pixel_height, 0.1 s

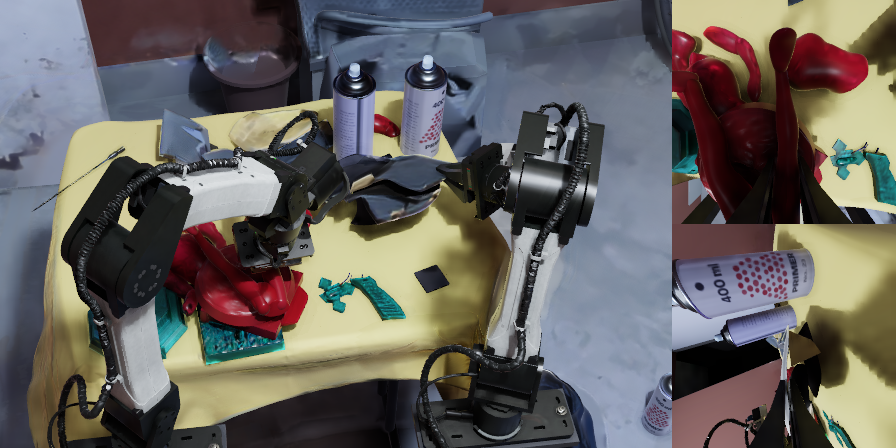R 168 1033 999, -71 35 60, 16 92 -35, 5. L -100 1046 834, -18 93 32, 95 8 30, 24. Camera 1125, 0 76 65, 100 0 0

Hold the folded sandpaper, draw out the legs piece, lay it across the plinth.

R445171092500500500539 L267259081500500500519
